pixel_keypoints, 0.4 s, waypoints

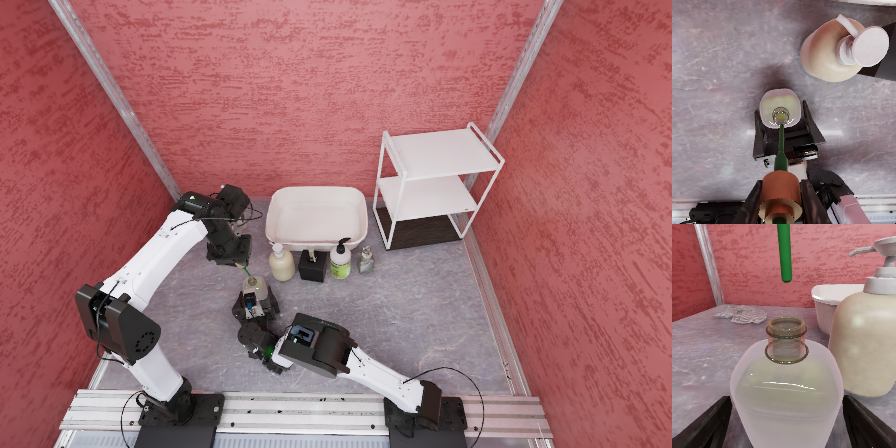R -252 216 933, -22 -74 64, 98 -17 14, 84. L -259 104 802, 5 56 83, 100 -5 -2, 26. Camera 898, 0 -64 -77

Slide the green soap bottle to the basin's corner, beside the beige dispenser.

R423657500413604504428600496 L389523500411557500399558500
